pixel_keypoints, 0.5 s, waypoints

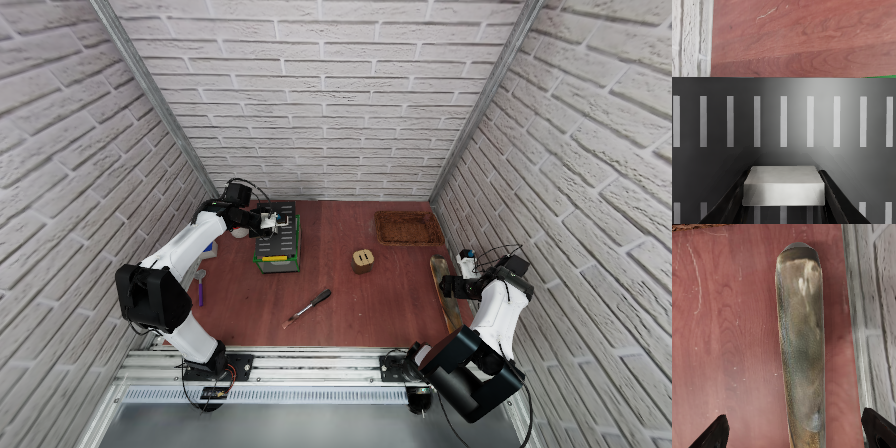R 406 212 693, 1 24 97, 100 6 -3, 95. L -239 11 788, 42 19 89, 6 97 -24, 50. Camera 810, 1 -62 -78

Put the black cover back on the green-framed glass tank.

R643597500604592500636595500 L413500496438515501438504489
